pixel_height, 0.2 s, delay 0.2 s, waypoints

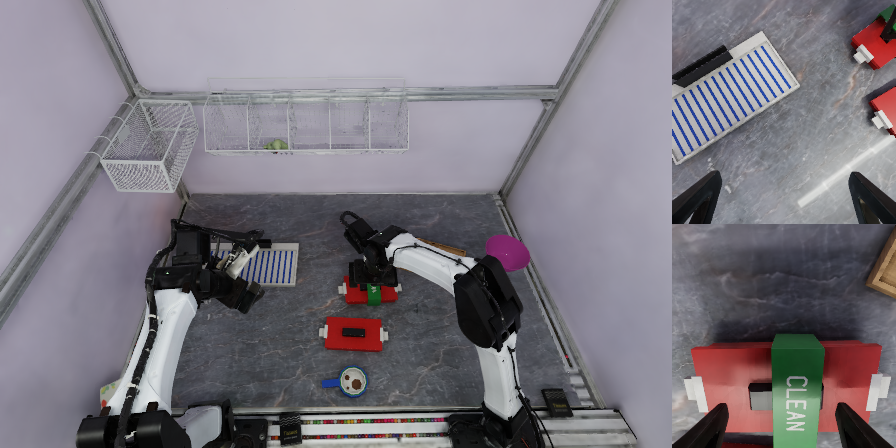R 103 836 481, -2 98 19, 100 1 3, 76. L -209 706 401, 31 82 48, 83 1 -55, 94. Camera 894, 1 77 64, 100 -1 0

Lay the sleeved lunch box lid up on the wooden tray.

R371285043499499501501 L245283188500500499501
